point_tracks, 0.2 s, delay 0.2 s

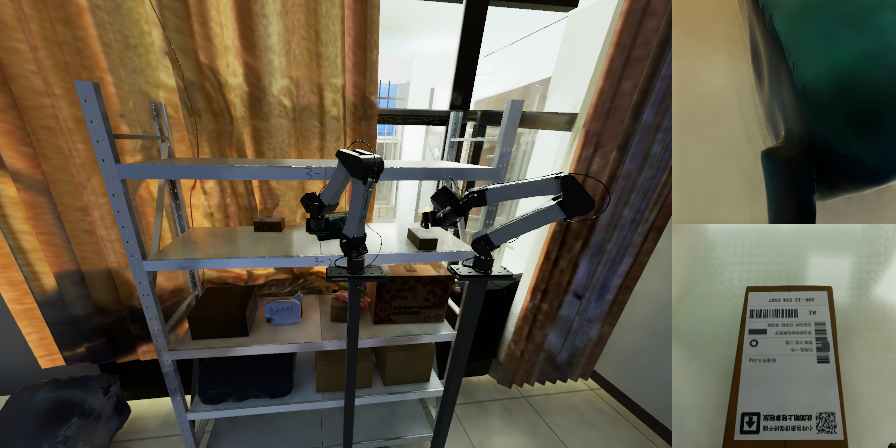R 412 4 1004, -10 28 95, 99 0 11, 91. L -82 38 1093, -4 39 92, 100 1 4, 14. Camera 449, 1 -95 -33
0: (448.1, 216.0, 0.889)
1: (420.0, 224.8, 0.998)
2: (444.7, 224.9, 1.010)
10: (317.6, 222.0, 0.983)
11: (322.0, 232.2, 1.094)
12: (314.6, 232.1, 1.092)

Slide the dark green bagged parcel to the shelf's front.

0: (448.1, 216.0, 0.889)
1: (419.9, 224.9, 0.998)
2: (444.8, 224.9, 1.010)
10: (315.3, 225.0, 0.948)
11: (320.1, 235.3, 1.059)
12: (314.0, 235.1, 1.059)
